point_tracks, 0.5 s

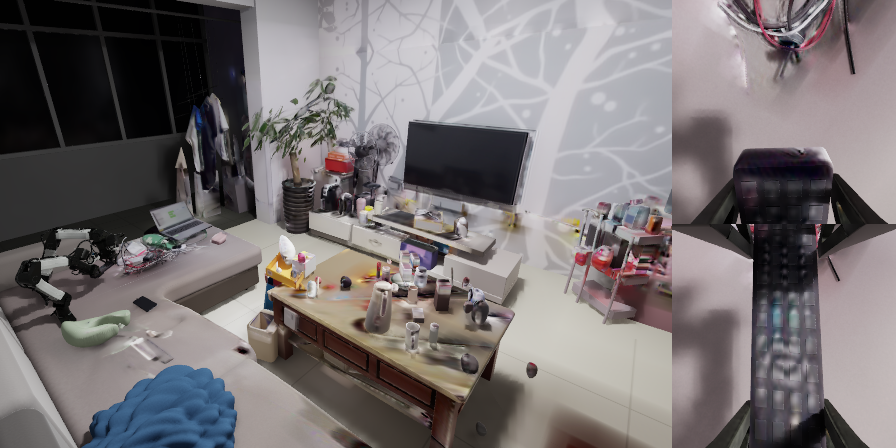R -1599 328 2377, 9 44 89, 99 5 -12, 46. L -1580 270 2502, 2 80 60, 99 6 -11, 61. Camera 1367, 0 -92 -39
0: (83.5, 267.1, 2.270)
1: (91.9, 272.8, 2.381)
2: (100.9, 273.4, 2.373)
10: (103.9, 249.6, 2.430)
11: (116.4, 262.9, 2.497)
12: (105.7, 262.1, 2.506)

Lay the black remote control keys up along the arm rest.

0: (83.5, 267.1, 2.270)
1: (95.0, 273.0, 2.379)
2: (97.9, 273.2, 2.376)
10: (103.9, 249.2, 2.429)
11: (113.1, 262.3, 2.499)
12: (109.0, 262.0, 2.503)
